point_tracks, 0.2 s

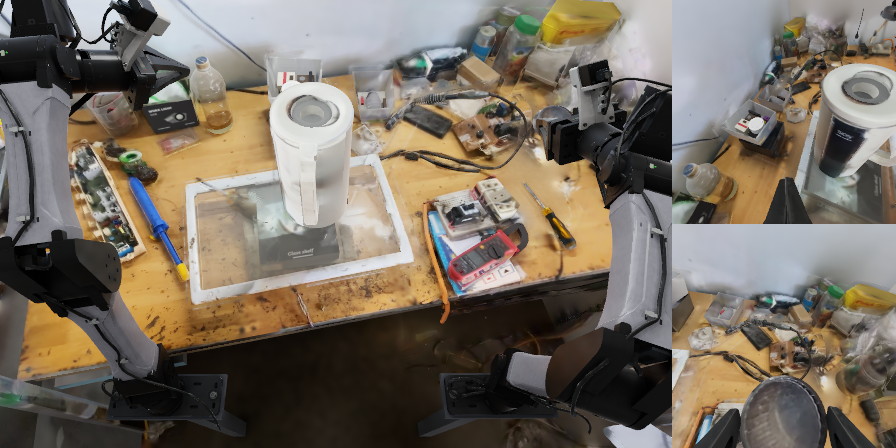R 375 -176 751, -15 -54 83, 96 -27 0, 62. L -243 -239 701, 74 -23 63, 51 80 -31, 0. Camera 903, 1 -49 -87
0: (606.2, 147.3, 0.652)
1: (536.2, 125.4, 0.752)
2: (583.7, 112.3, 0.751)
10: (98.3, 71.7, 0.625)
11: (183.4, 75.4, 0.698)
12: (178.3, 66.5, 0.704)

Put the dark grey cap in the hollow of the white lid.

0: (595.3, 126.5, 0.597)
1: (525.5, 98.4, 0.690)
2: (565.8, 84.7, 0.689)
10: (98.3, 71.8, 0.625)
11: (183.4, 75.4, 0.698)
12: (178.3, 66.5, 0.704)
